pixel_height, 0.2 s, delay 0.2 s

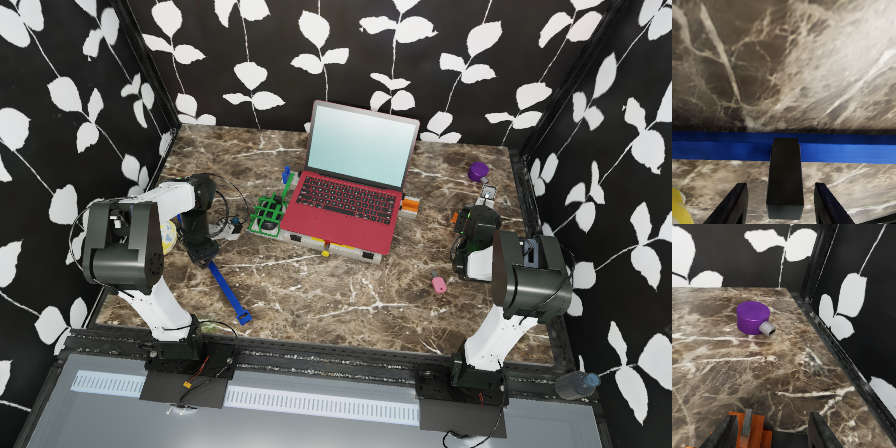R 399 812 568, 43 32 84, 90 -13 -41, 43. L -337 870 446, -17 97 -16, 62 -2 -79, 40. Camera 909, 1 84 54, 100 -2 0

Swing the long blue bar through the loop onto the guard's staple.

R482210099465467494501 L204256042531502462501
